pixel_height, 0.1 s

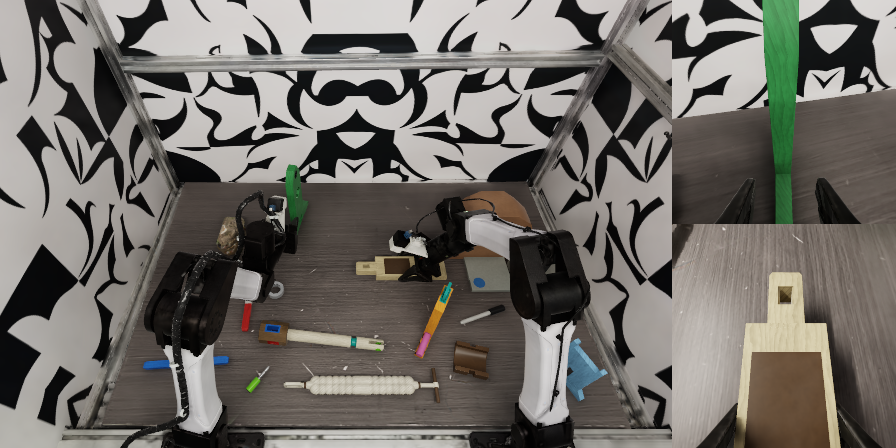R 167 834 534, -70 71 0, 1 0 100, 60. L -131 766 636, 21 25 94, 97 1 -22, 42. Camera 882, 0 78 63, 100 0 0

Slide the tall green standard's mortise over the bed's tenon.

R402267049500500500487 L286220111500497499500
